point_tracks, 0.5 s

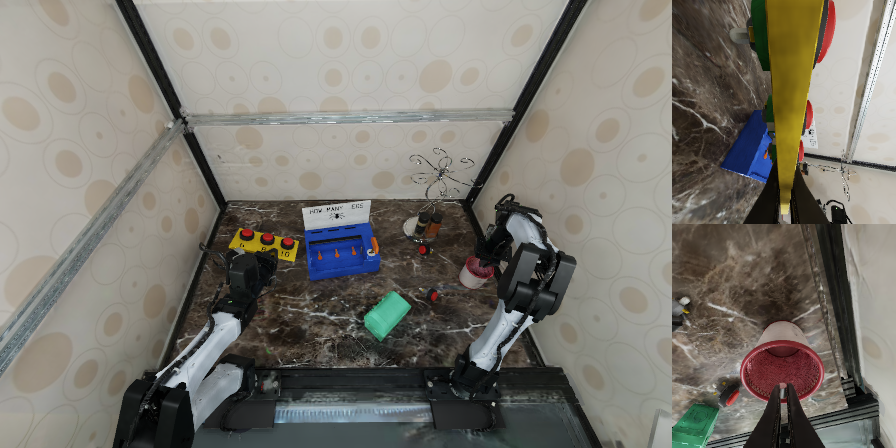R 496 134 889, 2 64 76, 92 28 -27, 7. L -195 91 826, 18 -49 86, 26 -82 -52, 8. Camera 883, -1 -65 -76
0: (498.6, 242.8, 0.797)
1: (478.4, 262.5, 0.892)
2: (486.8, 265.0, 0.885)
10: (257.3, 278.3, 0.723)
11: (274.5, 249.6, 0.819)
12: (273.2, 256.3, 0.833)

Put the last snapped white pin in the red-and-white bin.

0: (492.1, 249.2, 0.829)
1: (474.0, 267.6, 0.924)
2: (480.7, 269.6, 0.918)
10: (257.3, 278.3, 0.723)
11: (274.3, 250.5, 0.821)
12: (273.4, 255.4, 0.831)
